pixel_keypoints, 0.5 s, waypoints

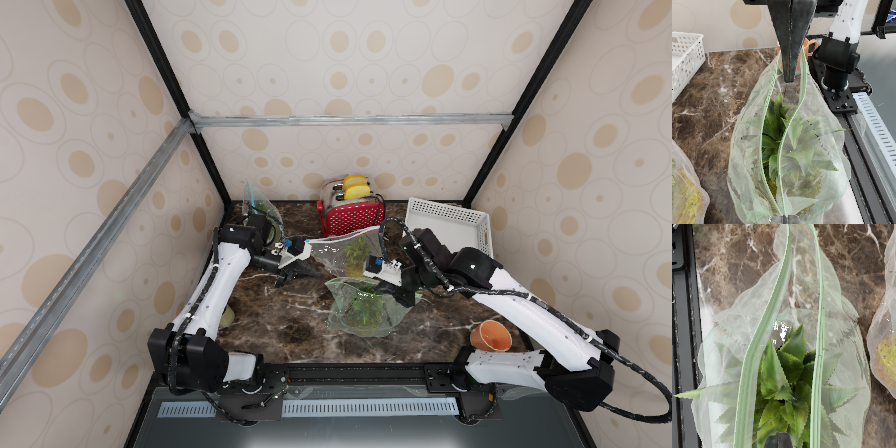R 115 172 662, -61 42 67, 18 -76 63, 0. L -55 130 653, 92 33 21, -13 76 -63, 0. Camera 886, 0 -64 -77

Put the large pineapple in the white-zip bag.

R579582510541605509542595509 L434554500478580500479570500
